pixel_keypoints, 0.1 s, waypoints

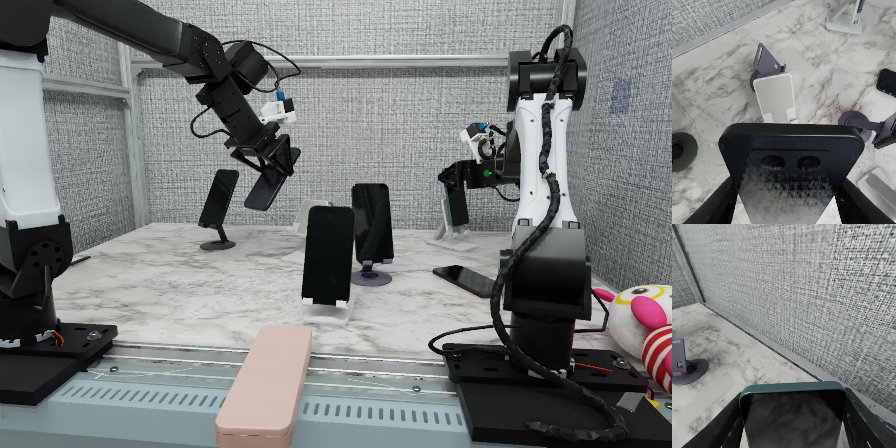R 283 -115 1008, -58 -1 81, 81 -13 57, 71. L -120 -108 813, 43 65 63, 75 14 -65, 73. Camera 276, 0 -98 -22

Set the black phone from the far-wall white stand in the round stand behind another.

R662414493606422497628419491 L404343500453419505426416496
